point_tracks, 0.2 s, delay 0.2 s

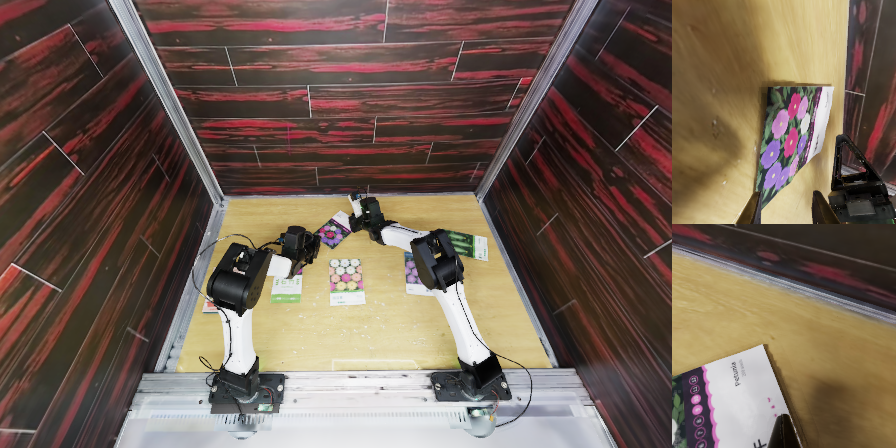R 70 -33 1118, -37 -24 90, 89 -36 27, 0. L -68 64 1037, 40 -25 88, 22 -91 -36, 32. Camera 892, -2 -63 -78
0: (367.3, 222.8, 1.010)
1: (351.2, 216.8, 1.115)
2: (355.5, 215.0, 1.120)
10: (301.5, 252.0, 0.931)
11: (319.2, 235.0, 1.028)
12: (316.5, 247.3, 1.046)

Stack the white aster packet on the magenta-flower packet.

0: (366.9, 228.9, 1.033)
1: (351.1, 222.6, 1.138)
2: (355.4, 220.9, 1.144)
10: (303.3, 255.6, 0.949)
11: (319.9, 239.5, 1.049)
12: (316.8, 251.7, 1.065)
